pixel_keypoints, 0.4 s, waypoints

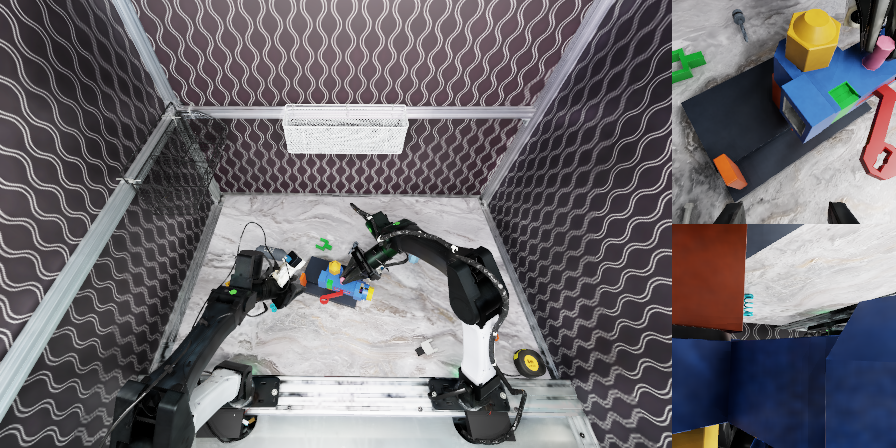R 27 162 826, -79 60 16, 43 71 -55, 12. L -112 174 811, 62 5 78, 63 56 -54, 42. Camera 890, 0 -62 -79

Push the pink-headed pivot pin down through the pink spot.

R545543498509569503516588493 L428597500469602497455578503
